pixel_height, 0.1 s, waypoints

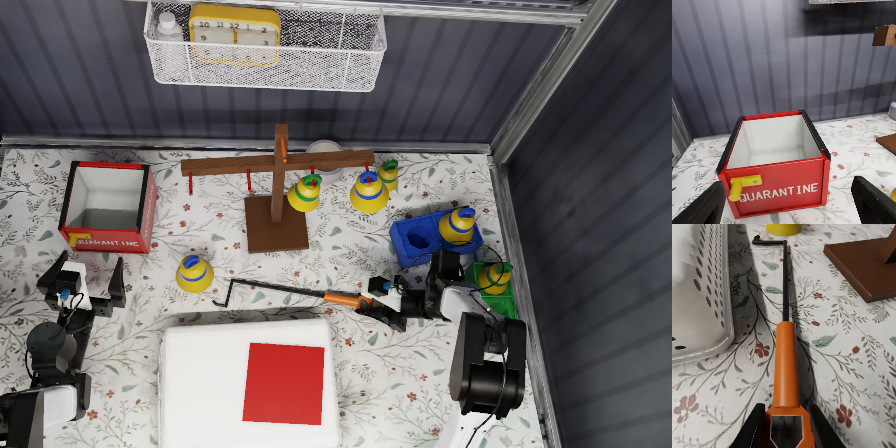R 197 1182 381, -83 53 15, 16 -3 99, 32. L -314 1047 396, 8 0 100, 99 7 -8, 92. Camera 1205, 11 90 43, 99 -12 0

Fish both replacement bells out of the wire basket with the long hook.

R361307012497499502468 L092262159500500500501
